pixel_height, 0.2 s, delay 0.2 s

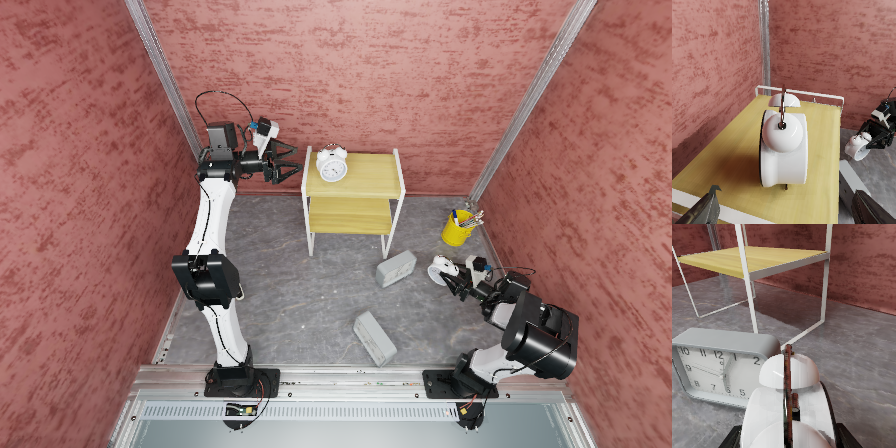R 379 762 440, -68 15 72, 73 4 68, 46. L -100 457 604, 96 8 26, 26 -2 -97, 75. Camera 881, 2 77 64, 100 -2 0

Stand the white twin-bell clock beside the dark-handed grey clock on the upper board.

R450242222499486503454 L295159424500500500501
